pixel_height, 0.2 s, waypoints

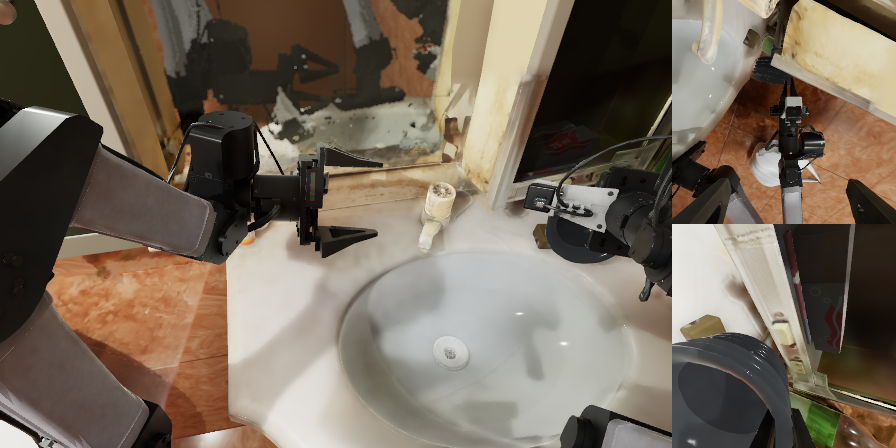R 359 398 403, 21 51 83, 12 -86 50, 11. L 41 369 372, 99 11 9, 5 -85 52, 85. Camera 543, 0 74 67, 100 0 0

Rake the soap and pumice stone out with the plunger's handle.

R591206125476500508489 L369199174500501500501
